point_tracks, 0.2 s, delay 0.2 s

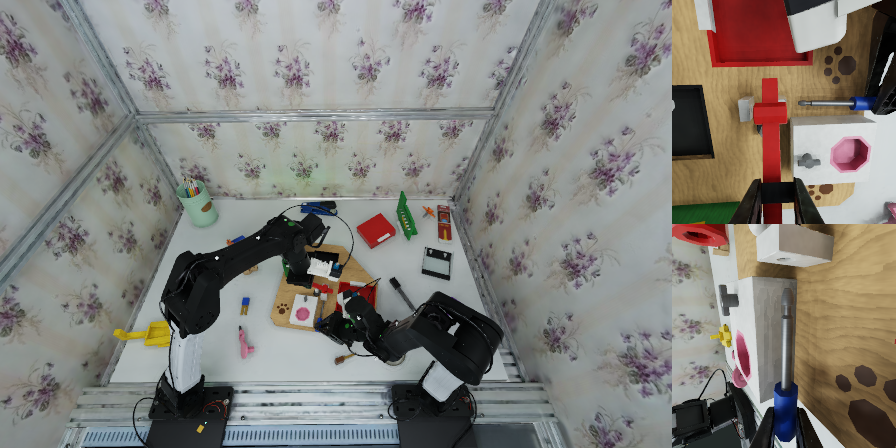R -46 302 847, -80 15 58, 54 60 59, 13. L -81 176 869, 18 68 71, -15 74 -66, 22. Camera 887, 0 -64 -77
0: (354.8, 329.9, 0.777)
1: (317.0, 325.2, 0.837)
2: (323.6, 329.7, 0.856)
10: (298.1, 259.3, 0.783)
11: (307.6, 289.1, 0.855)
12: (310.6, 276.9, 0.883)

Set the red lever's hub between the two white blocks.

0: (354.9, 330.0, 0.777)
1: (318.4, 326.2, 0.841)
2: (322.3, 328.9, 0.853)
10: (298.3, 258.3, 0.784)
11: (308.0, 283.7, 0.867)
12: (309.4, 277.8, 0.879)
